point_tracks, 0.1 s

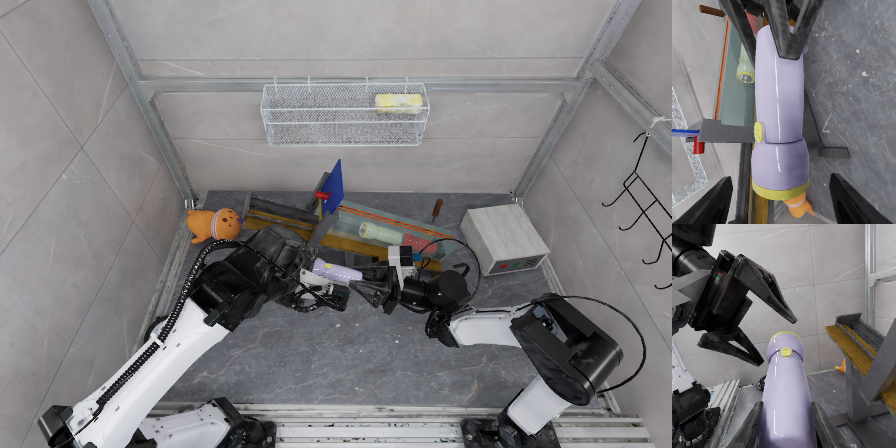R 39 111 719, -96 -25 -8, 11 -67 74, 35. L -58 92 690, 33 -1 94, -27 96 10, 73. Camera 896, 0 -63 -77
0: (409.2, 291.0, 0.729)
1: (353.8, 287.8, 0.699)
2: (355.8, 267.2, 0.740)
10: (277.7, 280.1, 0.576)
11: (301.1, 292.1, 0.694)
12: (313.1, 248.2, 0.685)

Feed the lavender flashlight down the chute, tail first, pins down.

0: (409.2, 291.0, 0.729)
1: (354.5, 281.0, 0.712)
2: (355.2, 273.5, 0.727)
10: (282.7, 279.1, 0.590)
11: (305.3, 291.2, 0.708)
12: (317.5, 248.8, 0.698)
